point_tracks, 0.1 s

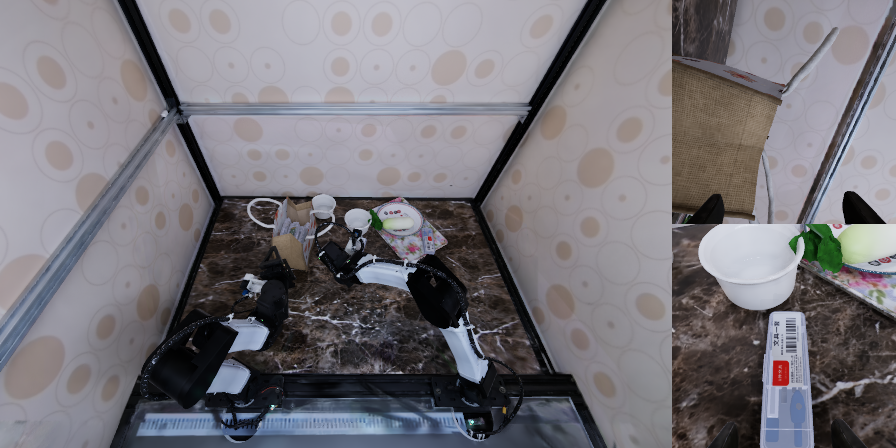R 64 109 987, 23 -20 95, 95 25 -18, 54. L -176 101 851, -12 -73 67, -29 -62 -73, 66. Camera 892, 1 -64 -77
0: (347.5, 266.7, 0.873)
1: (344.0, 252.0, 0.994)
2: (364.2, 257.7, 0.980)
10: (277.9, 292.1, 0.771)
11: (272.1, 249.1, 0.820)
12: (284.5, 264.1, 0.883)

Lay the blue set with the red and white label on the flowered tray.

0: (348.5, 266.7, 0.875)
1: (345.6, 252.4, 0.996)
2: (365.9, 257.9, 0.980)
10: (278.2, 292.2, 0.772)
11: (272.7, 249.3, 0.821)
12: (284.8, 264.4, 0.884)
